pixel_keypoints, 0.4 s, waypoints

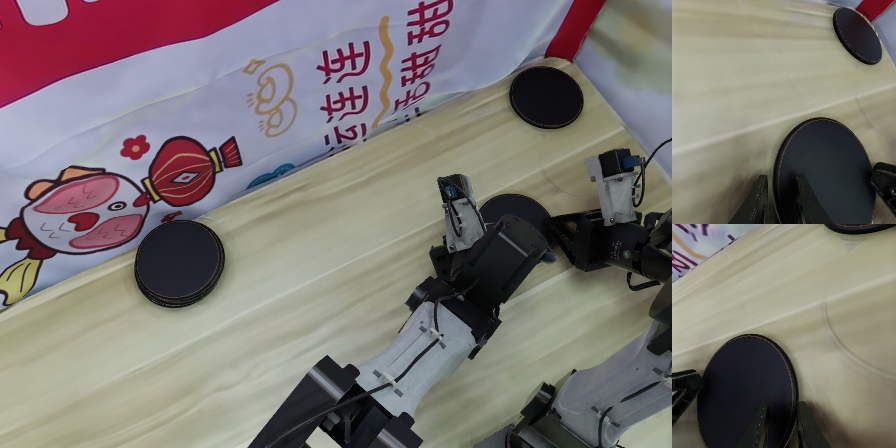R 298 0 873, -53 -25 81, 85 -12 51, 21. L 191 13 867, 23 -41 88, 90 -25 -35, 22. Camera 817, 0 -40 -92

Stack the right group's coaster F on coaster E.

R793531491702496488719491487 L650576465675506465644516468
